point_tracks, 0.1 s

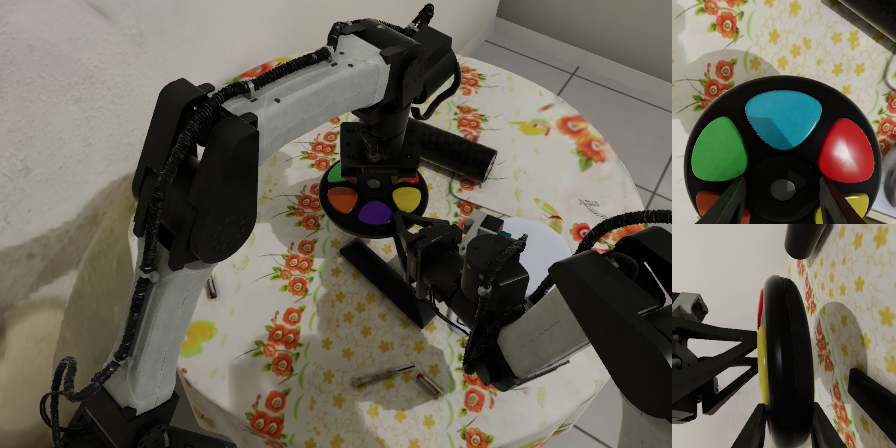R 91 3 775, -50 -58 64, 7 71 70, 31. L 55 -68 794, -1 41 91, 100 0 1, 53. Camera 719, 0 -61 -80
0: (455.9, 281.9, 0.698)
1: (401.3, 212.9, 0.757)
2: (400.8, 239.0, 0.793)
10: (382.1, 129.2, 0.685)
11: (399.9, 176.4, 0.795)
12: (349.2, 176.1, 0.794)

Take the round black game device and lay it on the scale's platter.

0: (455.9, 281.7, 0.698)
1: (401.3, 217.0, 0.763)
2: (400.9, 234.6, 0.787)
10: (382.7, 129.9, 0.684)
11: (397.6, 176.8, 0.794)
12: (352.1, 176.3, 0.793)
